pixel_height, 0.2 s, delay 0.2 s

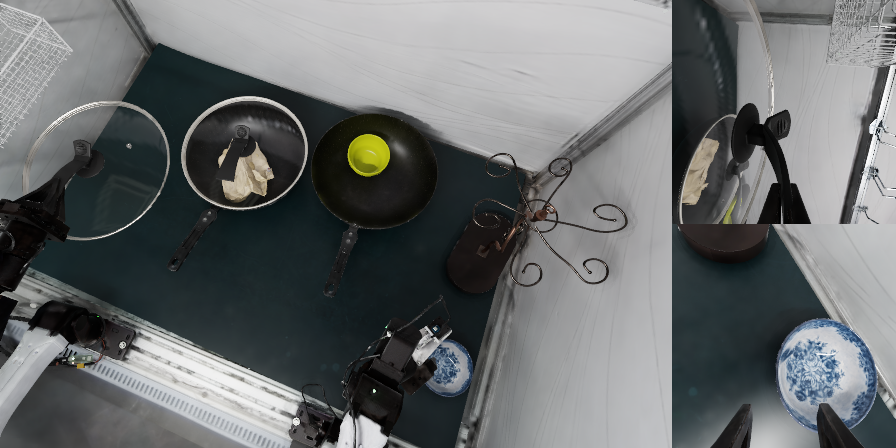R 178 829 -13, 60 77 21, 57 -23 -79, 44. L -512 647 278, 19 16 97, -1 -99 17, 5. Camera 939, 0 95 30, 100 0 0

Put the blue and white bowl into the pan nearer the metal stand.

R429348093500500500501 L051183304506500499495
